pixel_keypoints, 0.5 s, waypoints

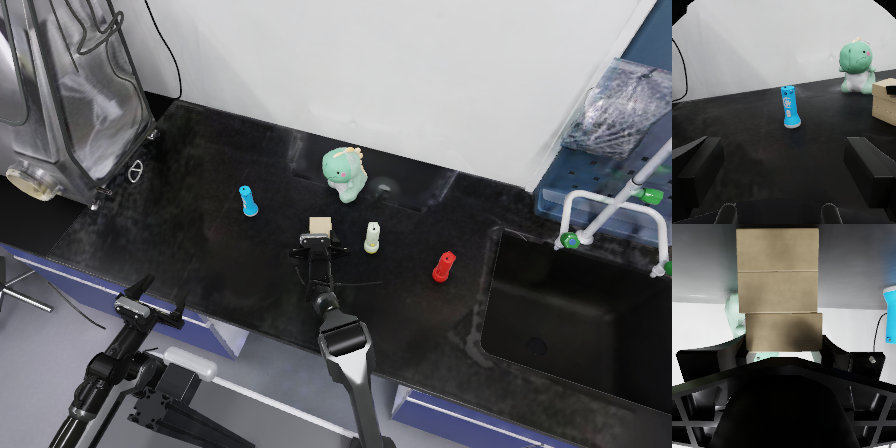R -47 33 1232, -3 -64 76, -100 2 -2, 57. L -419 158 1046, 34 -72 60, 92 38 -7, 86. Camera 1154, 0 -54 -84

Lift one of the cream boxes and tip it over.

R486560488497515488474515489 L305652492355606494324578490
